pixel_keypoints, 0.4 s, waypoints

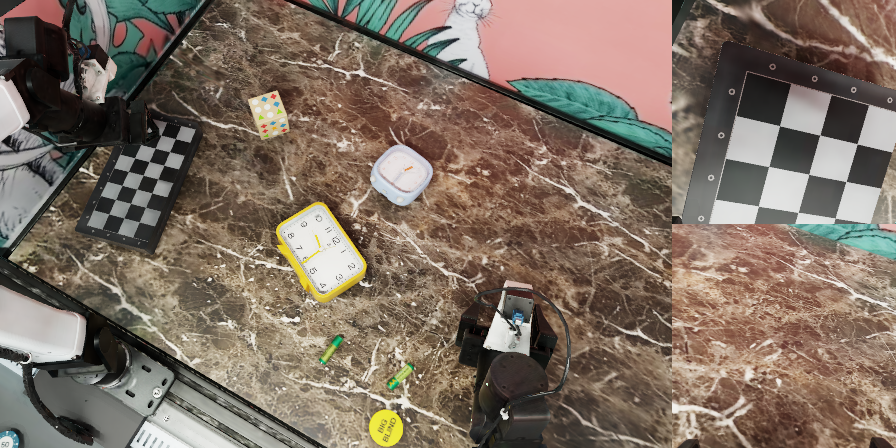R 240 117 648, 32 -65 69, 95 18 -27, 74. L -342 -145 747, 16 2 99, 98 -6 -16, 94. Camera 753, 0 -33 -94

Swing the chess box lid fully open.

R610704498573596493617587521 L194423475291414467234458482
